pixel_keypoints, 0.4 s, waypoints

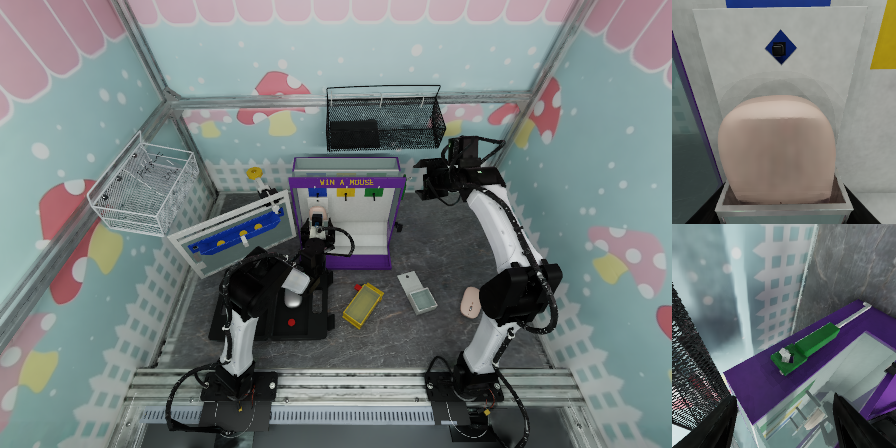R 248 -136 837, -34 -16 93, 11 97 21, 66. L -58 -7 954, 1 -77 64, 100 3 2, 66. Camera 881, -1 -62 -78

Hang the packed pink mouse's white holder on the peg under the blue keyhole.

R610433500581409498583456501 L481539504494497504473496504
